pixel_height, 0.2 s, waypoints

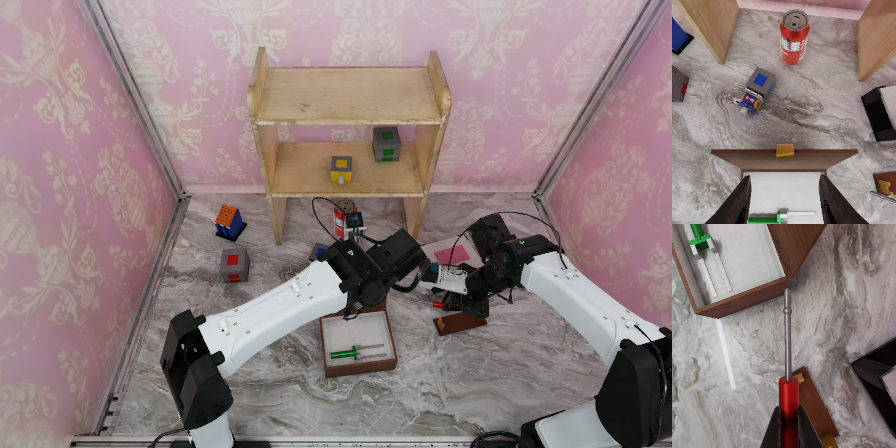R 237 744 389, -40 91 8, 21 1 98, 12. L 34 649 417, -8 75 65, 99 -1 13, 50. Camera 883, 0 77 64, 100 1 0

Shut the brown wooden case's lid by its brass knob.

R448304140500500500488 L354270219499501501501
